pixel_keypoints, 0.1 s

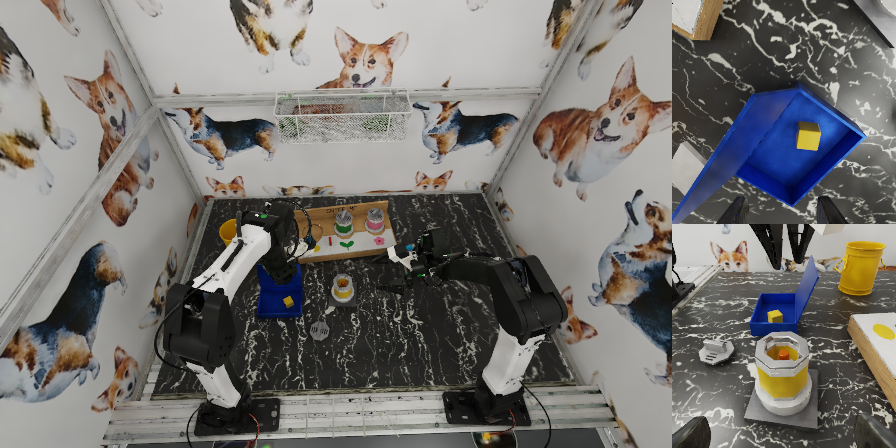R 120 143 872, -97 20 13, -8 -77 63, 80. L -150 146 856, 4 58 81, 61 63 -48, 41. Camera 878, -1 -64 -77

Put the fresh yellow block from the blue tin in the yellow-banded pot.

R583563500544596503539554497 L448566528459613516449585525
